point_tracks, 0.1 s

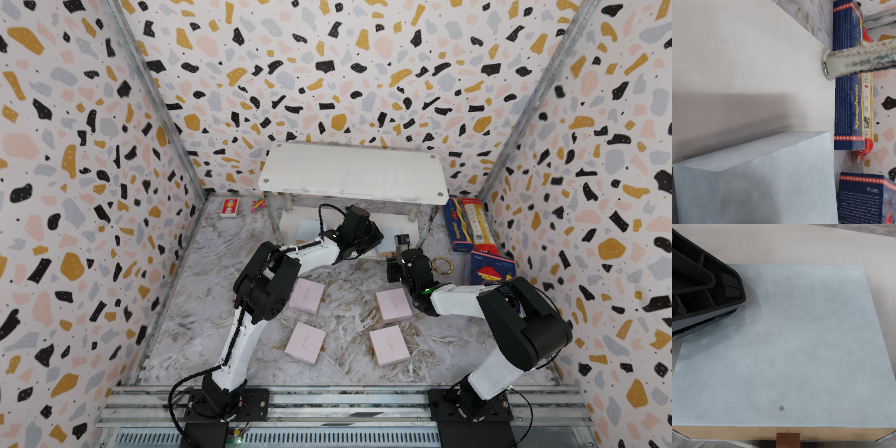R 190 111 938, -15 -33 93, 99 -12 12, 43. L 145 40 957, 67 -5 74, 62 -52 -59, 5. Camera 870, 2 -64 -77
0: (409.4, 276.7, 0.826)
1: (385.5, 259.5, 0.934)
2: (404.3, 257.0, 0.942)
10: (357.7, 239.7, 0.867)
11: (382.6, 234.4, 0.949)
12: (377.3, 238.1, 0.964)

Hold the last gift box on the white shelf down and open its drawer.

0: (409.0, 275.1, 0.828)
1: (385.0, 258.0, 0.935)
2: (404.1, 255.4, 0.943)
10: (355.8, 244.6, 0.883)
11: (379.7, 240.9, 0.968)
12: (374.3, 244.6, 0.982)
